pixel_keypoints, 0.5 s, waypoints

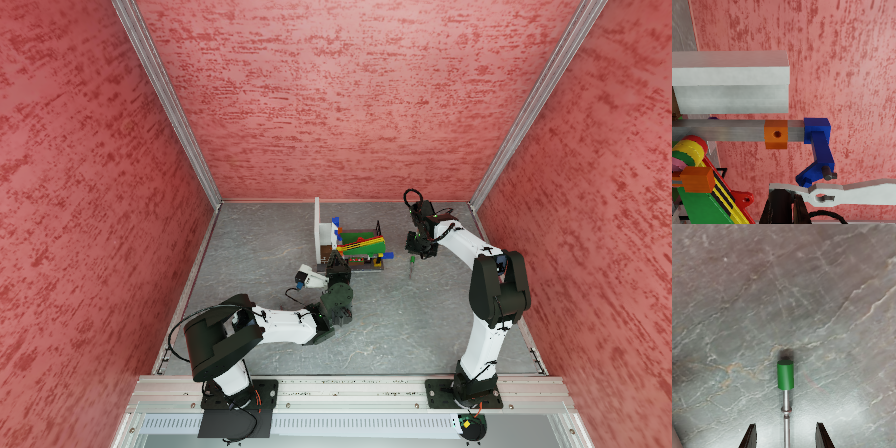R 290 96 976, 9 37 92, 96 23 -18, 34. L 0 89 790, -6 -77 64, 6 -64 -77, 11. Camera 892, 1 -64 -77

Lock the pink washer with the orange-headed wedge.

R588524500571536501589543499 L504599494501538498501544488
